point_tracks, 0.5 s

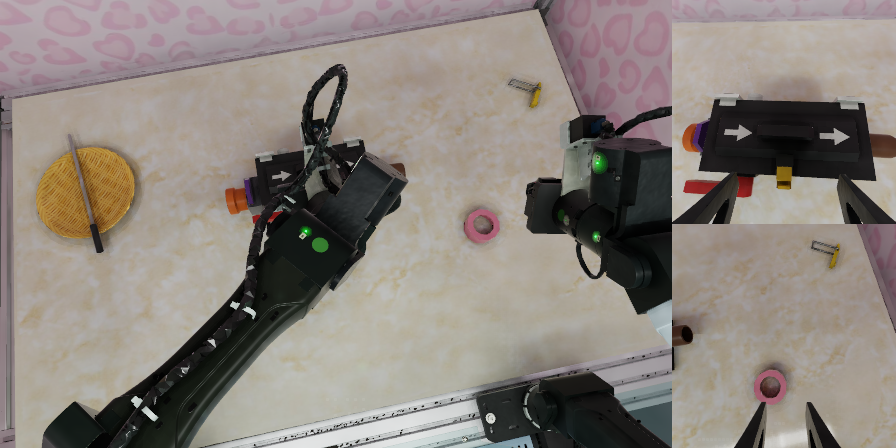R 296 -48 621, -3 -35 94, 100 1 3, 28. L -24 -58 636, -15 -45 88, 98 -21 6, 70. Camera 767, 0 -28 -96
0: (589.4, 219.0, 0.508)
1: (525.2, 190.6, 0.620)
2: (557.6, 191.0, 0.622)
10: (331.2, 220.1, 0.530)
11: (349.2, 178.5, 0.639)
12: (289.9, 190.6, 0.633)

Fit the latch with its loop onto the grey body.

0: (572.9, 192.5, 0.567)
1: (527.1, 157.1, 0.671)
2: (557.0, 159.7, 0.670)
10: (331.3, 220.0, 0.530)
11: (349.2, 178.7, 0.639)
12: (290.0, 190.7, 0.633)
